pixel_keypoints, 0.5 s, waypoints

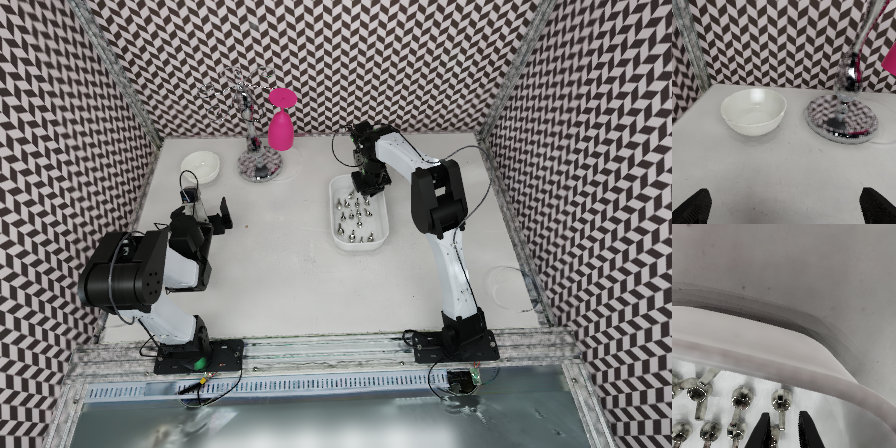R 97 -89 1059, -4 47 88, 95 -25 18, 19. L -348 -55 936, -11 -73 68, 99 -10 4, 91. Camera 891, 1 -53 -85

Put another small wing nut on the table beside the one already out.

R536427516524463515538458516 L364520500
